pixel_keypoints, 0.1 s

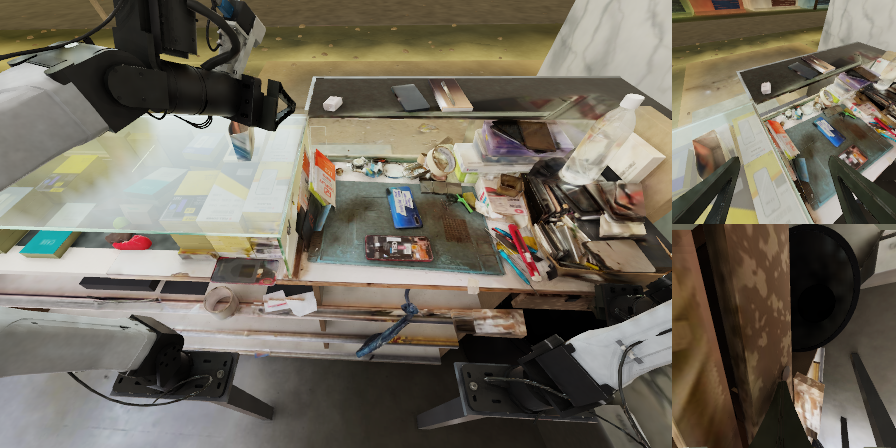R 595 190 613, 22 22 95, -7 97 -21, 0. L -116 -212 460, 48 -29 82, 85 39 -36, 92. Camera 549, -2 -64 -77

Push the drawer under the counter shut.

R805632483758616487760629488 L373305500460329498409306502
